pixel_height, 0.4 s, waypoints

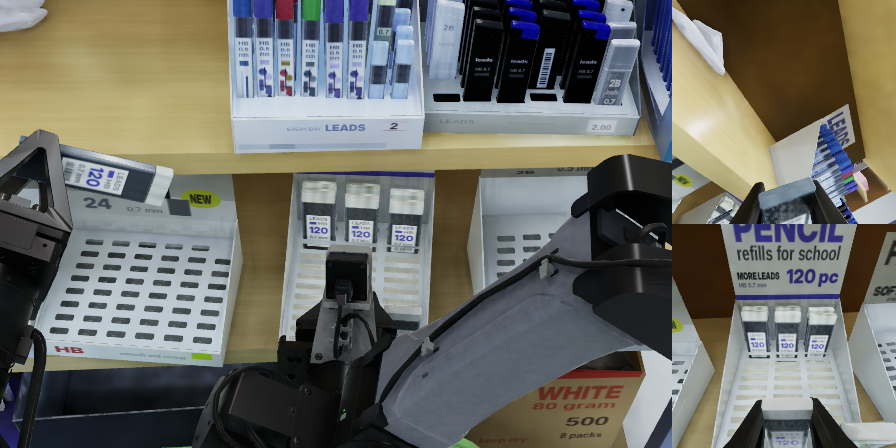R 18 622 467, 8 18 98, 100 -2 -8, 32. L -194 414 427, 14 -19 97, 40 -89 -24, 32. Camera 717, 1 74 67, 100 -1 0

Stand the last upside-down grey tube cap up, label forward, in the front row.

R349304096501500501515 L038162303500500500496
